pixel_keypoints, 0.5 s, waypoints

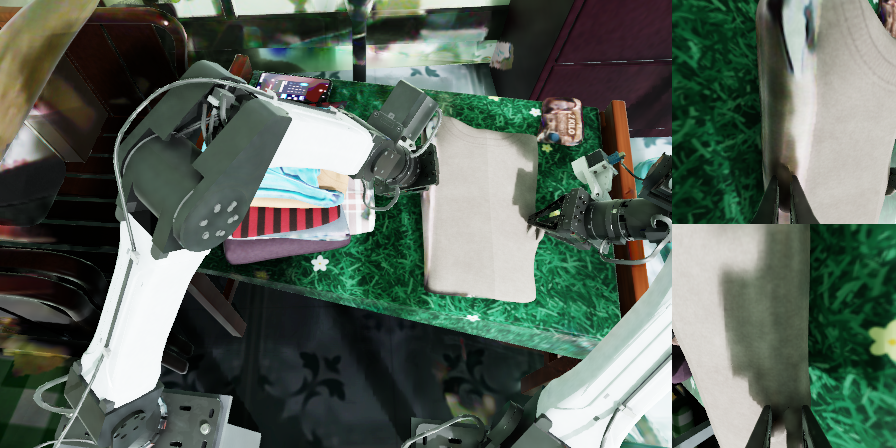R 335 -2 711, -51 3 86, 79 42 45, 23. L 152 -75 742, 54 11 84, 84 -12 -52, 9. Camera 686, -5 -49 -87

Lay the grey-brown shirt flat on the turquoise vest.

R783492499701489503710500495 L558410502592434505581436498
